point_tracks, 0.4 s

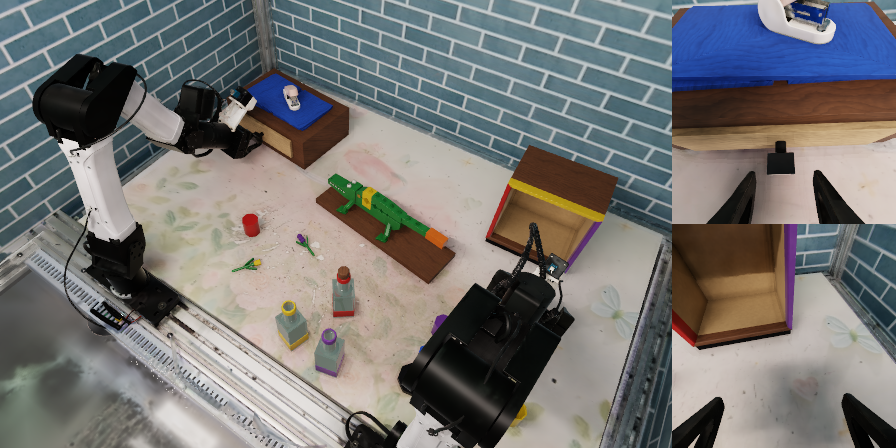R 356 127 835, 61 -23 76, 73 54 -42, 94. L -205 -208 1127, 54 -12 83, 74 53 -41, 46. Camera 817, 0 -62 -78
0: (513.9, 321.5, 0.744)
1: (507.2, 276.6, 0.858)
2: (565.1, 315.1, 0.811)
10: (213.3, 135.7, 1.028)
11: (260.4, 144.0, 1.114)
12: (242.2, 131.6, 1.141)

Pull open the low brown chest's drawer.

0: (513.9, 321.4, 0.743)
1: (507.3, 276.6, 0.858)
2: (565.1, 315.0, 0.811)
10: (220.4, 136.1, 1.047)
11: (265.7, 143.9, 1.134)
12: (247.5, 132.4, 1.161)
